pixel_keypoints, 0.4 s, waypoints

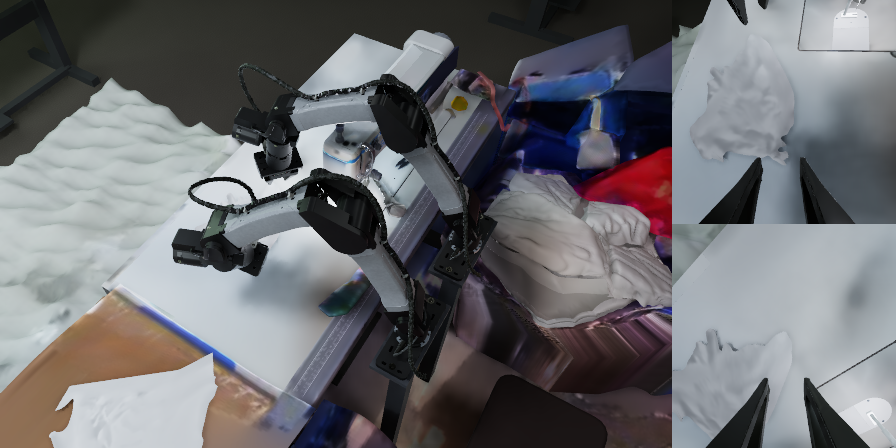R -142 -110 1389, -13 42 90, 93 -26 26, 37. L -183 59 1260, 13 -1 99, 92 39 -11, 39. Camera 1097, 0 -61 -79

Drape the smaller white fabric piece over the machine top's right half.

R446409529435449527455442526 L405550537433554533408537534
